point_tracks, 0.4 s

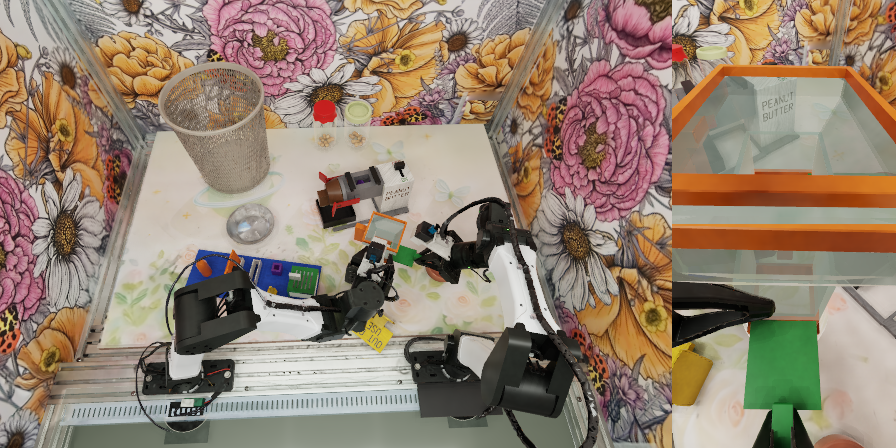R 197 82 876, -67 14 73, 35 -80 48, 10. L 99 63 873, 36 -72 59, 93 31 -18, 50. Camera 937, 0 -51 -86
0: (469.8, 255.3, 0.788)
1: (419.9, 265.0, 0.868)
2: (423.1, 254.0, 0.883)
10: (362.6, 295.0, 0.802)
11: (393.7, 256.5, 0.867)
12: (364.6, 246.5, 0.879)

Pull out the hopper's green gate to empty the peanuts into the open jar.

0: (471.2, 253.9, 0.785)
1: (421.6, 262.3, 0.868)
2: (423.7, 254.9, 0.877)
10: (362.3, 294.8, 0.802)
11: (390.9, 255.2, 0.867)
12: (366.1, 247.0, 0.878)
